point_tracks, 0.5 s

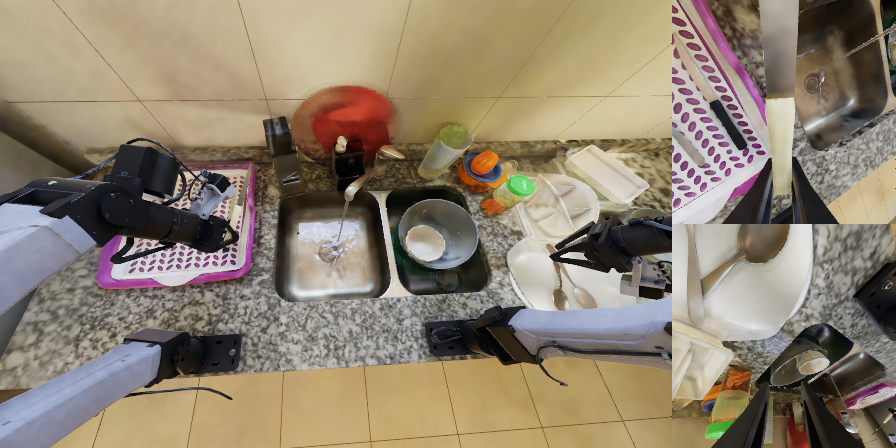R 491 62 459, -29 33 90, -76 49 -42, 35. L -235 28 470, 31 21 93, 91 22 -35, 17. Camera 562, 3 -42 -91
0: (651.4, 236.9, 0.351)
1: (565.3, 245.5, 0.471)
2: (557.6, 259.4, 0.447)
10: (175.7, 225.8, 0.358)
11: (236.5, 238.6, 0.463)
12: (224.1, 234.6, 0.476)

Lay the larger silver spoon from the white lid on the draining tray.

0: (696.1, 258.6, 0.367)
1: (620.9, 269.6, 0.480)
2: (601.7, 275.5, 0.472)
10: (161.7, 206.8, 0.384)
11: (203.7, 232.2, 0.493)
12: (194.8, 232.9, 0.492)
